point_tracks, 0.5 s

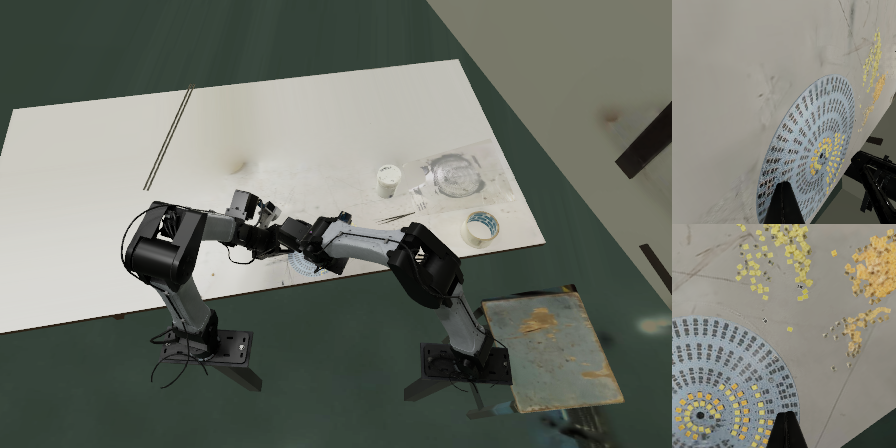R -8 91 1061, 15 18 97, 89 40 -21, 2. L -123 68 1084, 70 28 65, 71 -35 -61, 0. Camera 1000, 2 -48 -88
0: (324.9, 253.5, 0.944)
1: (329.1, 256.5, 1.063)
2: (336.6, 260.0, 1.059)
10: (253.6, 237.7, 1.006)
11: (293.0, 247.9, 1.078)
12: (288.3, 250.2, 1.091)

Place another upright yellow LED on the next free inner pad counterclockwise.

0: (325.3, 253.2, 0.943)
1: (330.1, 255.8, 1.062)
2: (336.8, 258.9, 1.058)
10: (253.5, 237.7, 1.006)
11: (293.0, 247.9, 1.078)
12: (288.2, 250.2, 1.091)
